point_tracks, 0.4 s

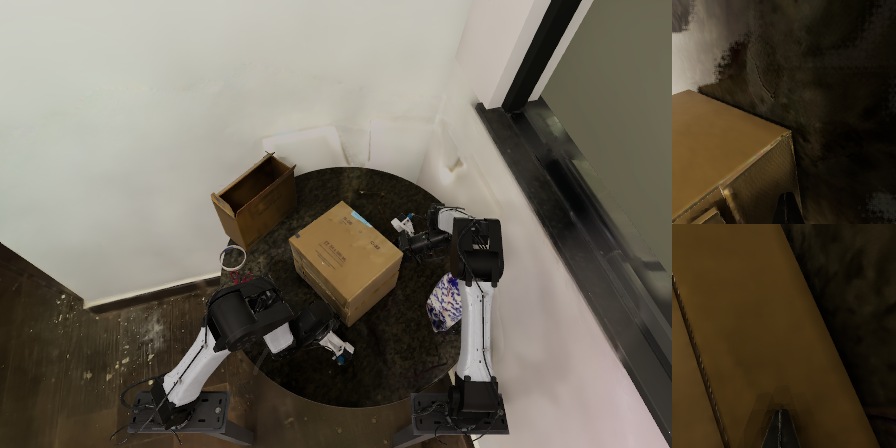R 140 94 1170, -87 34 35, 48 52 71, 0. L 1 259 1119, 52 -5 85, -62 67 41, 0. Camera 1114, 2 -53 -85
0: (423.8, 242.9, 1.129)
1: (383.1, 254.7, 1.163)
2: (385.8, 257.9, 1.177)
10: (311.5, 329.2, 1.017)
11: (334.0, 319.7, 1.123)
12: (338.4, 315.5, 1.115)

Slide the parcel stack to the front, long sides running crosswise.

0: (427.7, 255.6, 1.115)
1: (387.5, 271.3, 1.143)
2: (390.4, 274.3, 1.157)
10: (315.4, 337.8, 0.982)
11: (341.7, 323.0, 1.082)
12: (345.7, 318.8, 1.072)
